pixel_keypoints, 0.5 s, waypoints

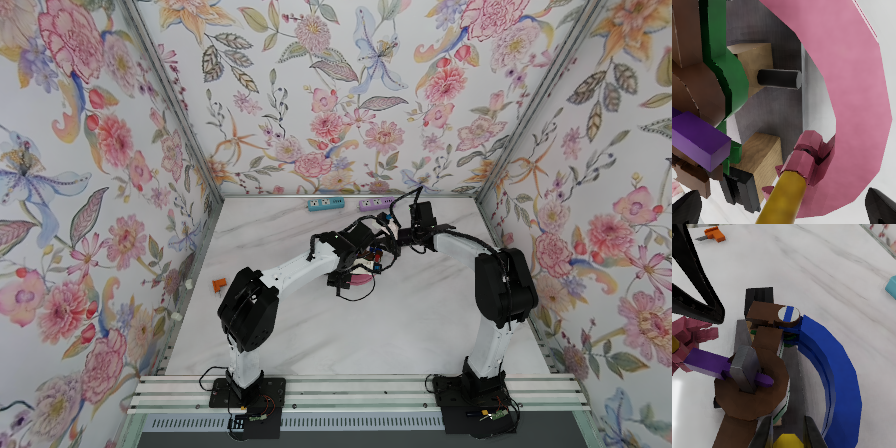R 122 59 930, -86 16 48, 21 -76 62, 17. L 16 133 888, -1 26 97, -16 95 -26, 93. Camera 892, 0 -63 -77

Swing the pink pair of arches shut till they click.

R572519500536535497537518503 L507556506503587507508540504
